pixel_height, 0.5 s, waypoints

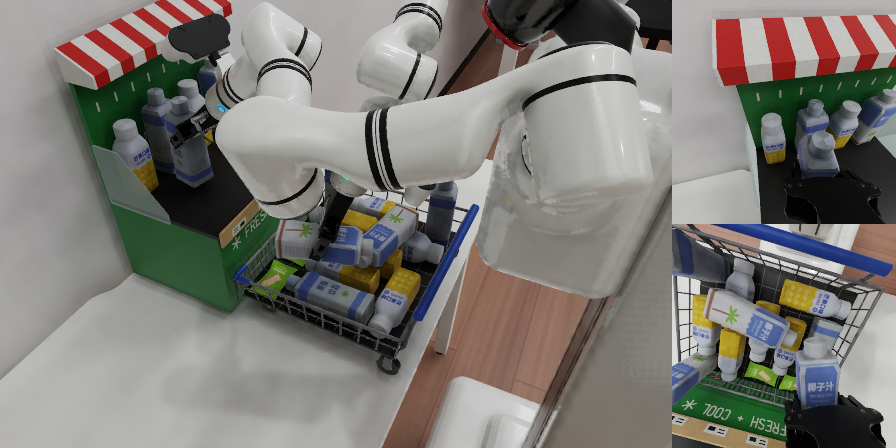R -24 584 638, -32 94 14, -14 10 -98, 48. L -240 477 779, -57 67 47, 64 0 76, 46. Camera 783, 0 65 76, 100 0 0

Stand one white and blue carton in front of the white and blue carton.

R303206231529458501457 L191134307500497500456
